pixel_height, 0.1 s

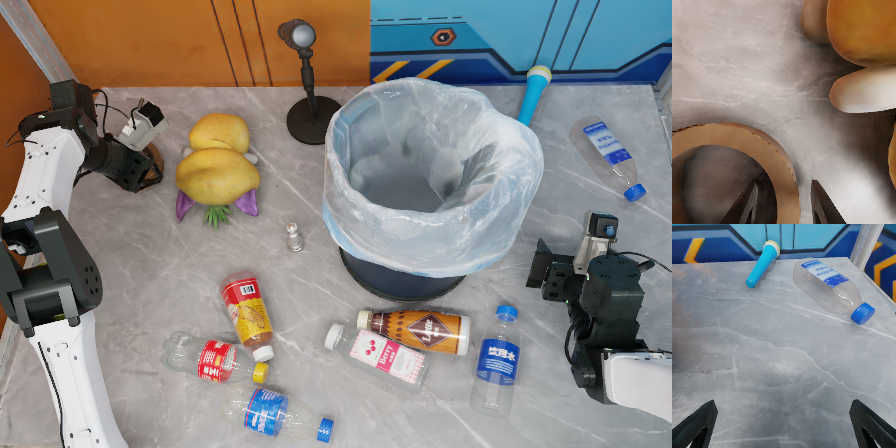R 324 787 374, 14 45 88, 99 0 -15, 93. L -384 832 571, 27 90 34, 81 -2 -59, 37. Camera 854, -4 88 48, 100 5 0

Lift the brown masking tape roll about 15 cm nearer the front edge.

R573250067 L150173022500500500496
